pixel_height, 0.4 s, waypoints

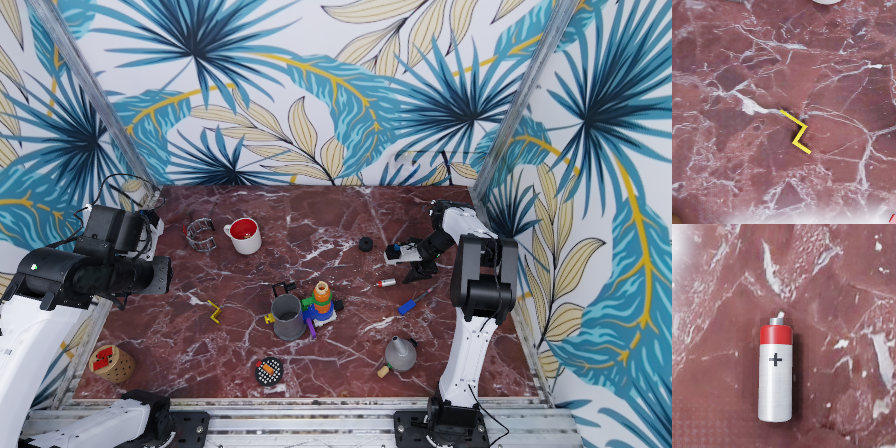R 197 825 486, -50 86 -8, -20 -2 98, 61. L -335 596 339, 1 87 50, 100 -1 0, 23. Camera 883, 1 78 62, 100 -1 0

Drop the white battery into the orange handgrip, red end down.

R403273054499500501501 L162274288500499501501
